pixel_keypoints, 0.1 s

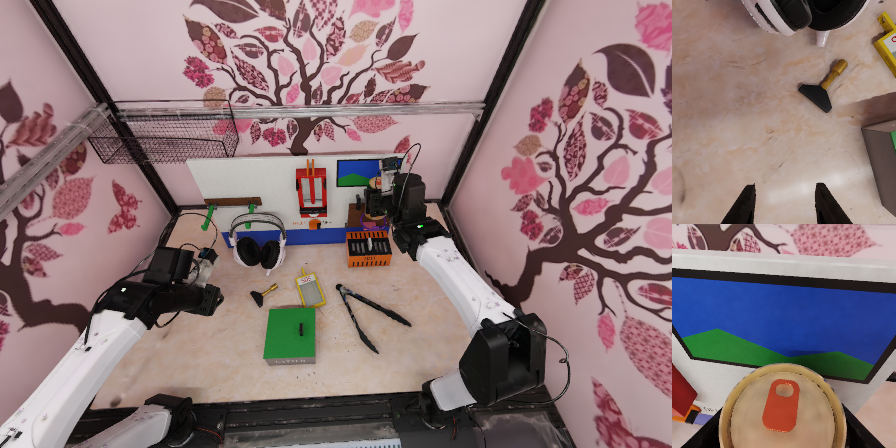R 118 -95 742, -22 -50 84, 97 -16 16, 66. L -320 187 690, 9 24 97, 98 16 -13, 38. Camera 817, 1 -66 -75

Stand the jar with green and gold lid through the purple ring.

R560482504530451498554446496 L348609500389611499366603501
